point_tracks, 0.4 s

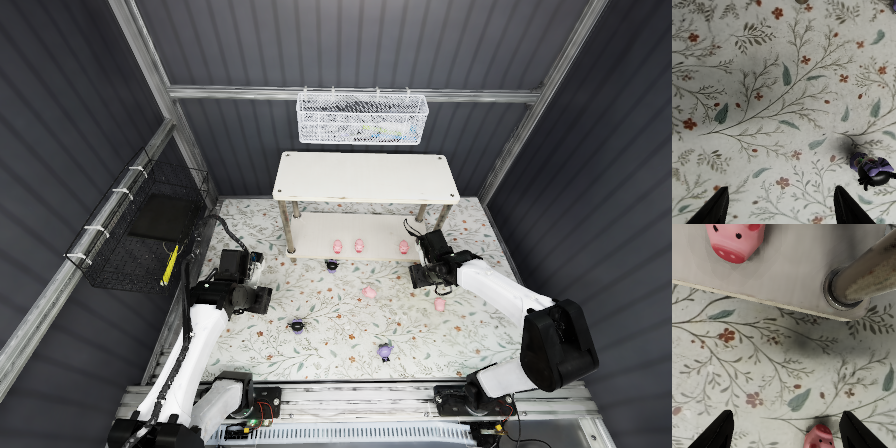R 279 163 903, 3 27 96, 98 -20 2, 68. L -220 203 792, 7 26 96, 98 16 -12, 66. Camera 885, 1 -64 -77
0: (436.2, 271.8, 0.787)
1: (411.0, 278.6, 0.902)
2: (438.0, 273.0, 0.904)
10: (239.2, 296.8, 0.676)
11: (271.4, 300.5, 0.787)
12: (241.8, 294.7, 0.797)

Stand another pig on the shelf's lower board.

0: (449.4, 278.0, 0.788)
1: (424.1, 297.4, 0.881)
2: (448.3, 286.8, 0.899)
10: (239.2, 296.8, 0.676)
11: (271.4, 300.5, 0.787)
12: (241.9, 294.7, 0.797)
